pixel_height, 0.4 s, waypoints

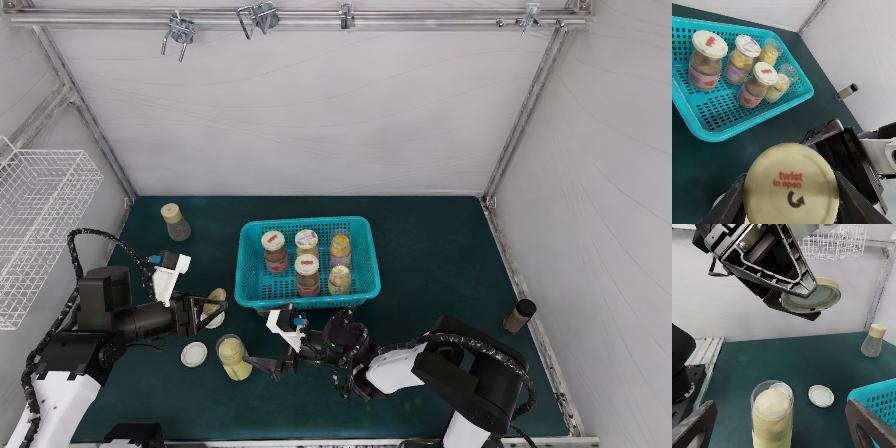R -148 702 314, -98 1 18, 18 -3 98, 91. L -226 643 351, 73 44 52, 67 -56 -48, 55. Camera 895, 1 76 65, 100 -1 0

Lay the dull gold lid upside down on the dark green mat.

R253304258509501527501 L214286291486494471483
